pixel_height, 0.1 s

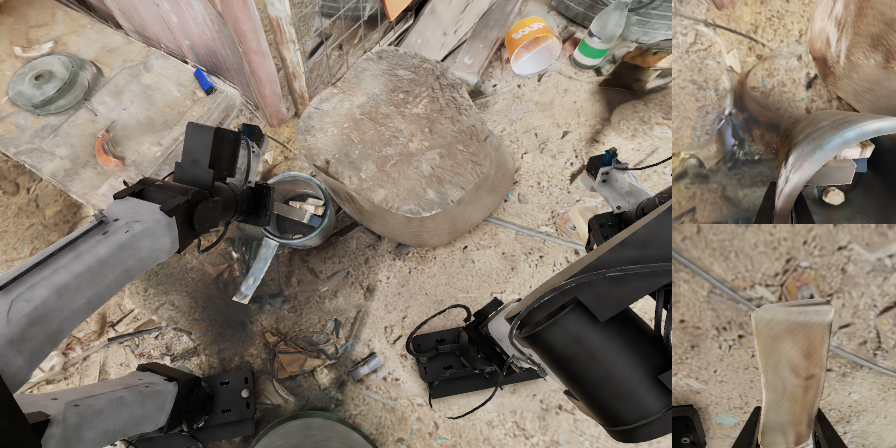R 378 537 185, 9 99 8, 98 -10 18, 35. L -157 559 293, 19 85 48, 96 -6 -27, 11. Camera 643, -5 92 40, 100 5 0

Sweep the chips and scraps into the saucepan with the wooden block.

R605257080502500500493 L264199084500500500489
